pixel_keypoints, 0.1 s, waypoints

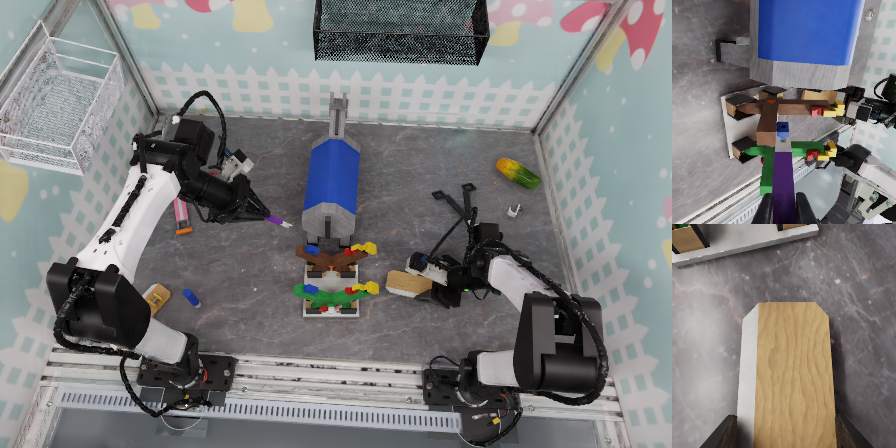R 200 145 963, -61 26 75, 24 -84 49, 56. L -149 -19 829, 69 35 63, 72 -34 -60, 12. Camera 944, 1 -49 -87

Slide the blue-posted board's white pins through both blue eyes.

R636564373590575417598557394 L374451498429483503423489494
